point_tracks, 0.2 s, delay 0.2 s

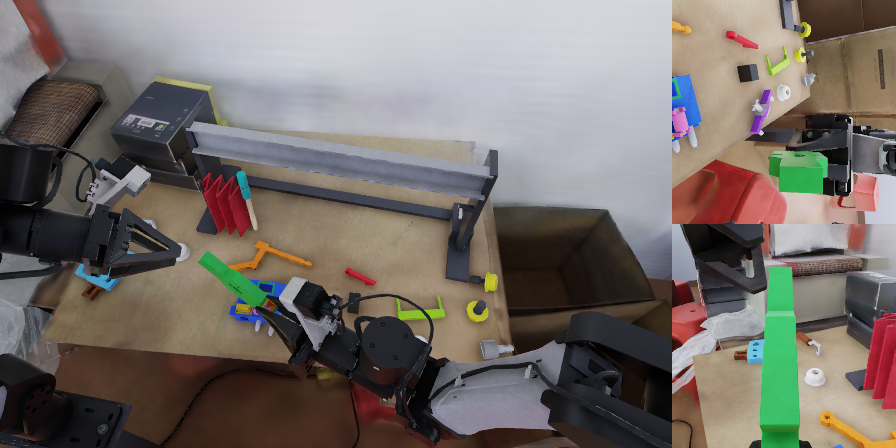R -92 113 562, -87 -40 29, 50 -70 51, 14. L -217 39 535, 88 20 42, 47 -31 -83, 41. Camera 673, 0 -58 -81
0: (345.5, 350.9, 0.527)
1: (260.8, 317.7, 0.553)
2: (275.2, 297.6, 0.570)
10: (59.6, 236.2, 0.484)
11: (171.0, 247.7, 0.509)
12: (164.9, 259.6, 0.560)

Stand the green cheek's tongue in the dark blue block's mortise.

0: (345.5, 351.0, 0.527)
1: (263.8, 313.6, 0.557)
2: (272.4, 301.7, 0.567)
10: (60.9, 235.0, 0.482)
11: (172.0, 247.1, 0.503)
12: (167.4, 258.6, 0.555)
